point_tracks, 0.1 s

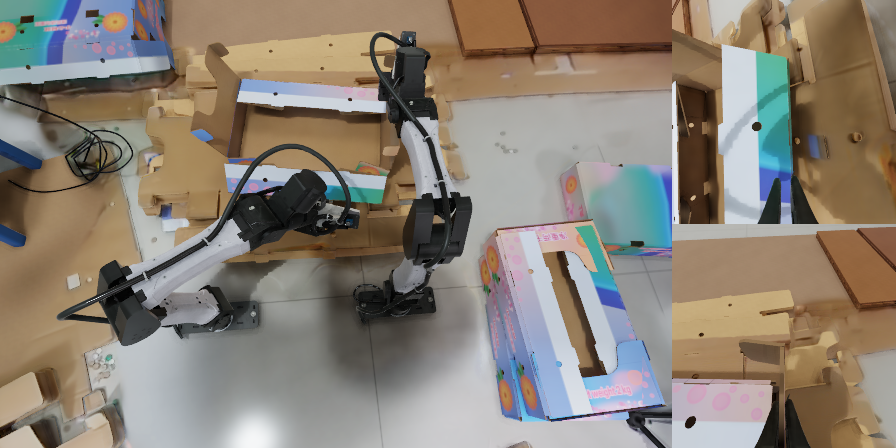R 150 -359 926, 3 -60 80, 100 5 -1, 3. L -19 -44 864, 47 -17 87, -11 96 25, 6. Camera 1017, 3 -36 -93
0: (402.5, 93.2, 0.830)
1: (392.6, 76.8, 0.926)
2: (402.0, 77.2, 0.926)
10: (298.6, 212.2, 0.760)
11: (327.2, 210.2, 0.867)
12: (328.4, 199.3, 0.861)

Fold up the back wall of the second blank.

0: (402.0, 93.7, 0.832)
1: (392.3, 77.6, 0.928)
2: (400.5, 78.1, 0.928)
10: (304.4, 237.0, 0.784)
11: (330.4, 220.4, 0.887)
12: (331.2, 211.4, 0.876)
